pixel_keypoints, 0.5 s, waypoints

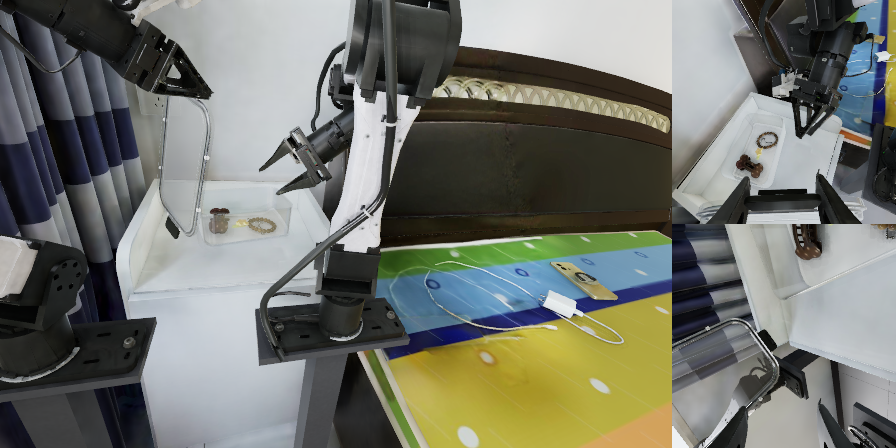R -111 -81 549, -83 55 8, 54 76 37, 46. L -195 -190 419, 52 19 83, 66 53 -53, 45. Camera 440, 14 -88 -45

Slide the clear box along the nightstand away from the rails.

R483382529428445516455471557 L196118329325252429299241387
